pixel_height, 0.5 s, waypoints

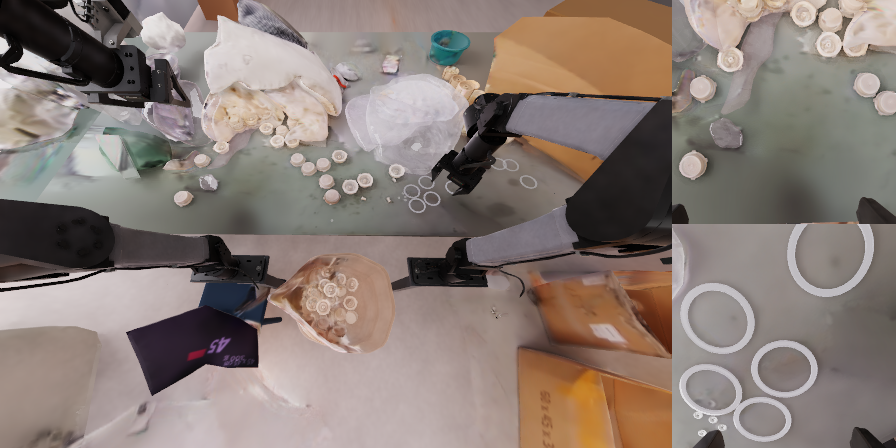R 331 484 335, 2 100 4, 73 1 -69, 69. L -350 244 372, 1 87 49, 100 0 -1, 92. Camera 565, -1 92 39, 100 1 0

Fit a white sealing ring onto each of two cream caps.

R438192044495516502499
